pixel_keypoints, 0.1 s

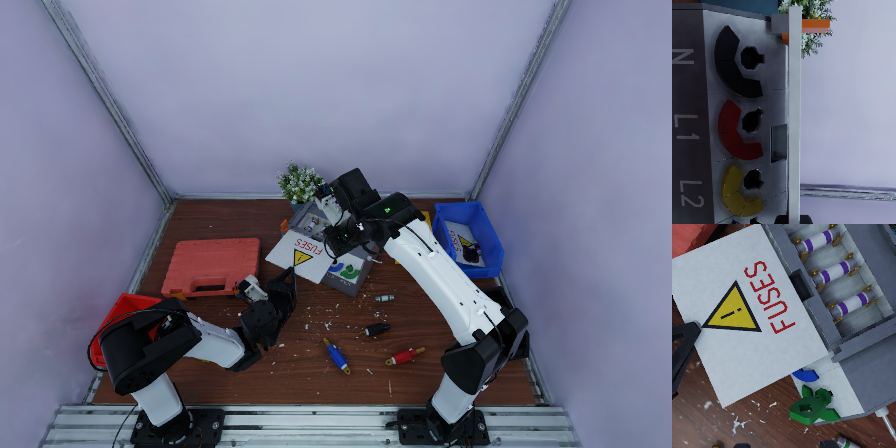R 3 34 736, -32 19 93, 81 -45 37, 31. L -121 127 850, 22 -72 66, 0 -68 -74, 4. Camera 877, -1 -64 -77

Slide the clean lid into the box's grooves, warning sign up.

R521509500491531498511513502 L440630503456567507456572500
